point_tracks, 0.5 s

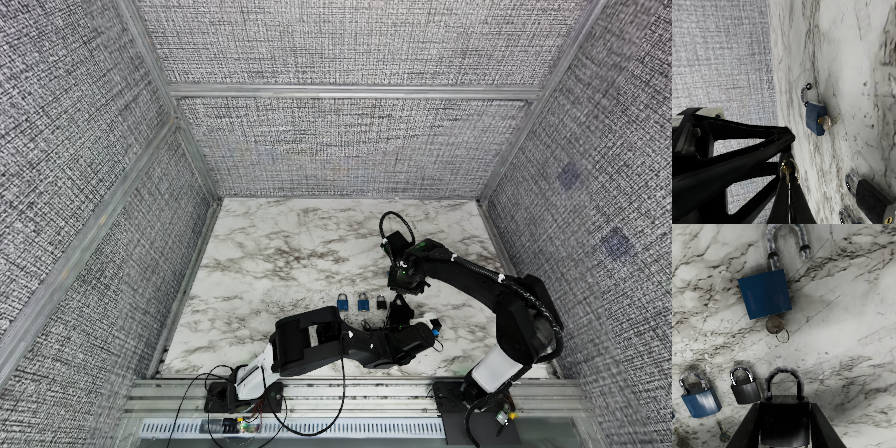R 204 200 876, 3 50 86, 98 18 -14, 33. L 193 225 854, 19 -57 80, -8 80 59, 1. Camera 887, 1 -64 -77
0: (409.0, 274.7, 0.772)
1: (393.0, 286.4, 0.880)
2: (409.9, 289.8, 0.872)
10: (398.7, 332.4, 0.758)
11: (398.5, 300.1, 0.860)
12: (400.0, 295.6, 0.848)

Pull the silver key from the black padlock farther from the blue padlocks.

0: (408.9, 275.3, 0.773)
1: (398.1, 288.2, 0.877)
2: (404.6, 289.5, 0.875)
10: (397.7, 344.3, 0.728)
11: (398.3, 309.6, 0.830)
12: (399.8, 305.2, 0.818)
